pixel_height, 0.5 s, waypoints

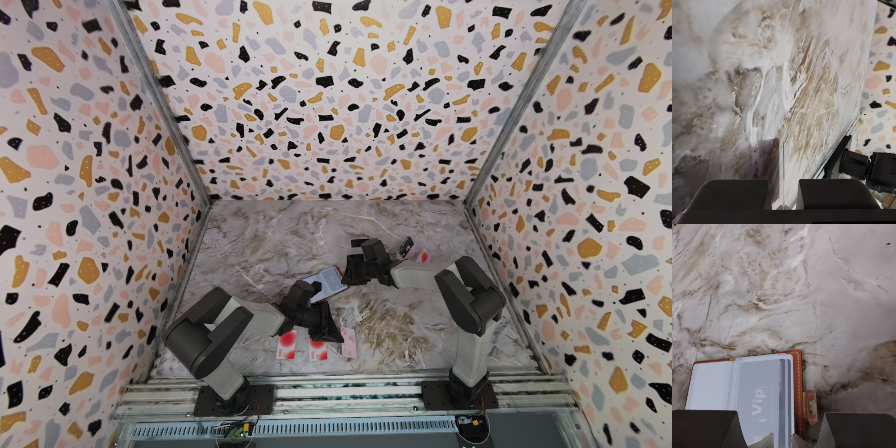R 55 862 480, -60 68 41, 79 46 40, 15. L 35 846 277, 83 56 2, 56 -83 3, 0. Camera 883, 2 75 66, 100 -3 0

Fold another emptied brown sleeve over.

R337283047492495518501 L340341036499500500500
